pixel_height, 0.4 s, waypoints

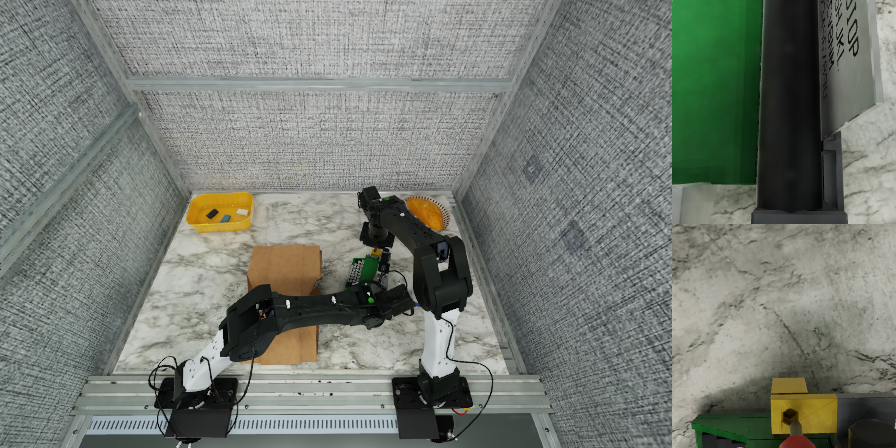R 138 771 541, 9 97 24, 96 -2 -29, 14. L 124 796 367, 18 78 60, 96 0 -28, 21. Camera 873, 0 78 63, 100 0 0

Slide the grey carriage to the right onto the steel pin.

R376244104501500501486 L376297075500500500489
